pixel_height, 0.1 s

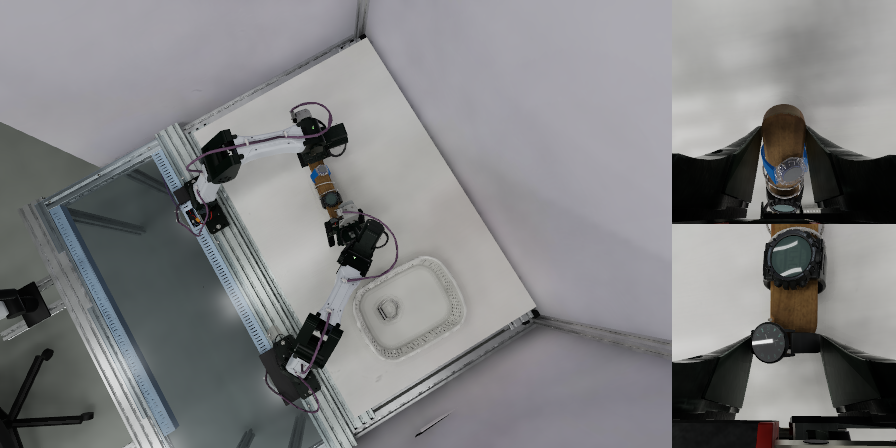R 21 1318 161, -39 59 71, 91 14 39, 75. L -58 1319 374, -10 97 24, 92 0 38, 49. Camera 1397, 1 99 12, 100 -1 0

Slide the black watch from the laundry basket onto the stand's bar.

R339221083501502500486 L314158078500500500489
